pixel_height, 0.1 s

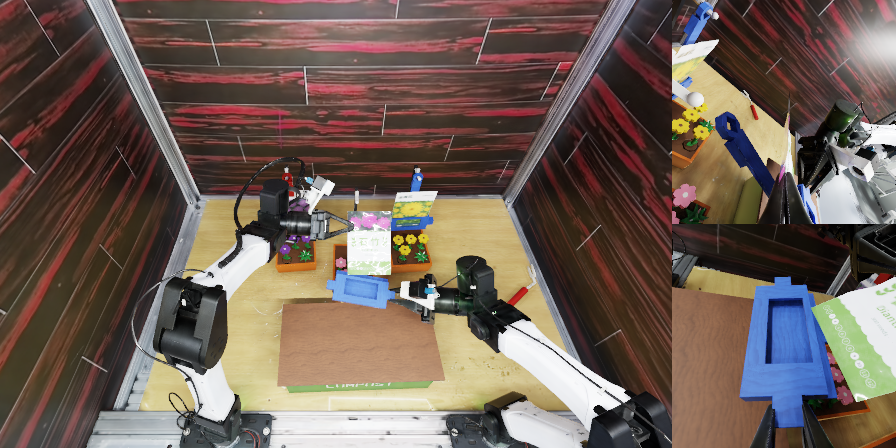R 133 709 360, -90 34 27, 16 -32 93, 20. L 28 621 496, 100 8 -1, 5 -70 -72, 3. Camera 914, 0 78 63, 100 0 0

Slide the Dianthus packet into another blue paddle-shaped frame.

R395298197497501499488 L352224311511502500497
